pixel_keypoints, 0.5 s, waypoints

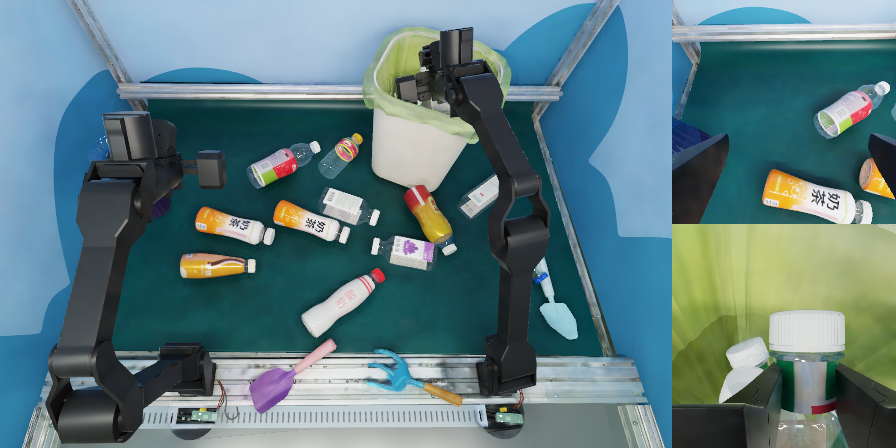R 217 -325 879, -4 -43 90, 98 -20 -5, 22. L -280 -117 710, -2 -38 93, 100 1 2, 86. Camera 863, 2 -46 -89

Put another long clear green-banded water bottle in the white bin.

R609302522590298521598295522 L322431500377406500320405500
